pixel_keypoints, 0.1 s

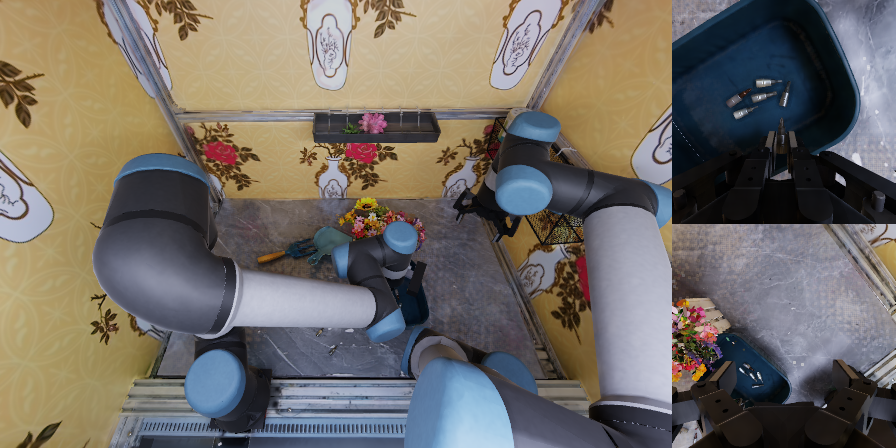R 361 14 712, 3 65 76, 74 50 -45, 85. L 150 210 839, 2 64 77, -44 70 -57, 10. Camera 880, -2 -64 -77

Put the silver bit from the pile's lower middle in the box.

L566582488558616492560608486
